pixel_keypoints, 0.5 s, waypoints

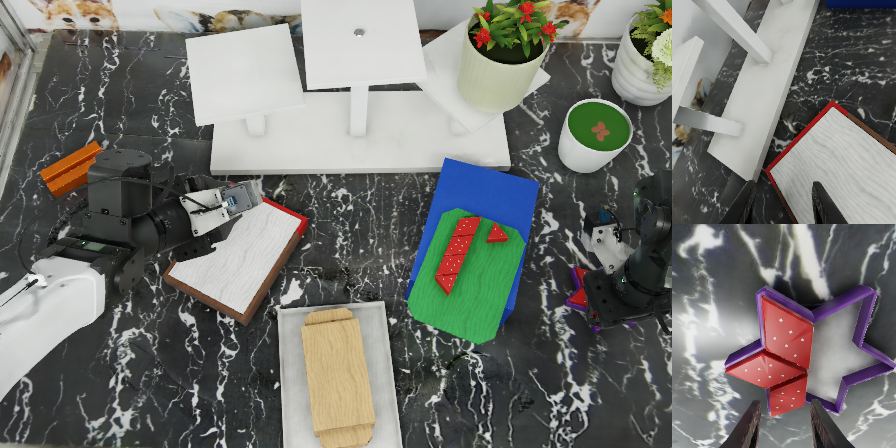R 365 122 839, 0 49 87, 98 -16 9, 37. L -144 -29 827, 54 -28 79, 33 94 10, 39. Camera 836, -1 -44 -90

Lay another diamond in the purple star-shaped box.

R756483395702546420752550406 L324505500401501500385433500
